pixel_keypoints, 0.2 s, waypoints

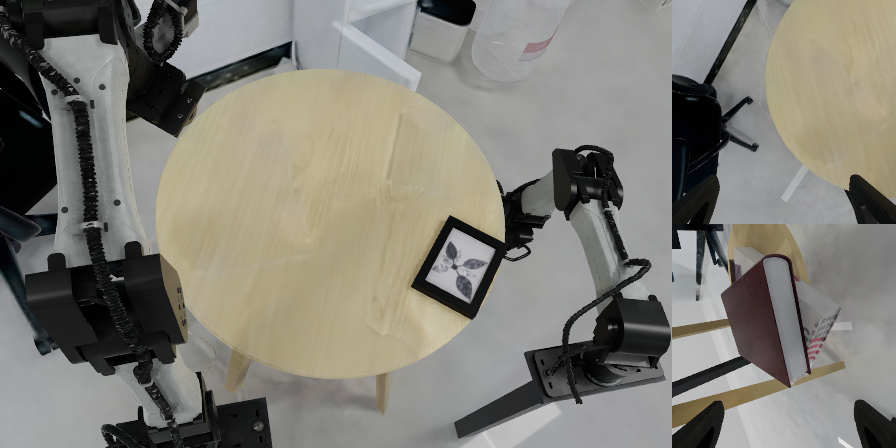R 269 87 1330, -83 39 40, 53 33 78, 93. L -226 -160 704, 0 4 100, 87 50 -2, 94. Camera 852, 9 -46 -88

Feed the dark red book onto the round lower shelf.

R660523502603542502622560506 L284265501360343501283276501
